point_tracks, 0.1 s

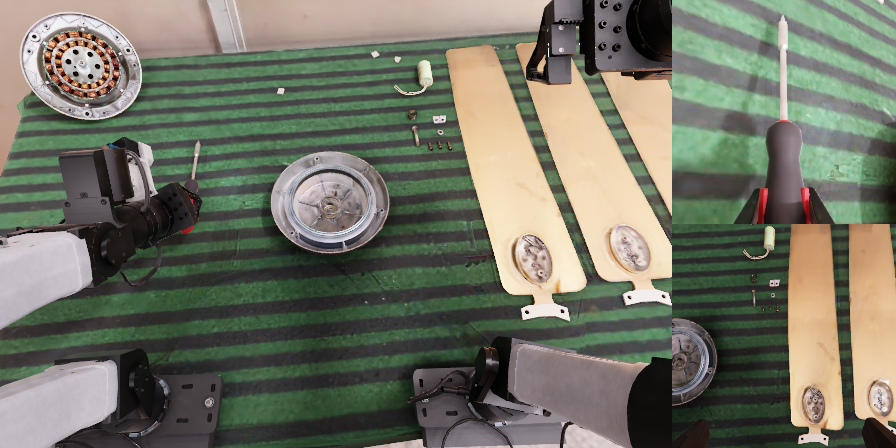R 243 -154 373, -2 -5 100, 100 -4 2, 95. L -240 -32 620, 16 -25 96, 90 -37 -25, 28. Camera 587, 1 -46 -89
0: (704.8, 0.6, 0.253)
1: (526.2, 68.7, 0.372)
2: (641.6, 64.7, 0.373)
10: (141.0, 222.2, 0.505)
11: (200.6, 198.7, 0.614)
12: (177.2, 209.8, 0.626)

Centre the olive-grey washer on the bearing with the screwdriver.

10: (137.8, 196.7, 0.485)
11: (195.0, 169.5, 0.589)
12: (185.7, 174.7, 0.596)
